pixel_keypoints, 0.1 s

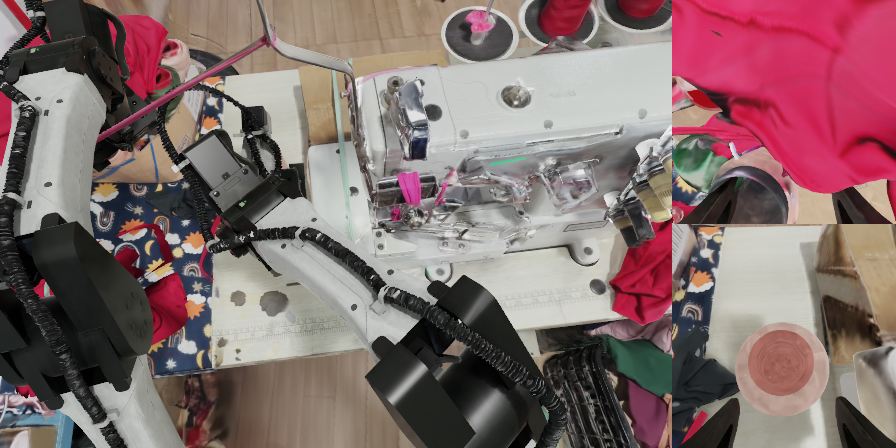R -100 -68 658, 0 -34 94, 100 -6 -2, 69. L -328 -127 651, -34 10 94, 65 -70 31, 66. Camera 649, -1 -40 -92

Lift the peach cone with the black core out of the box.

R417456425398415433464411434 L268335491304344492256402491
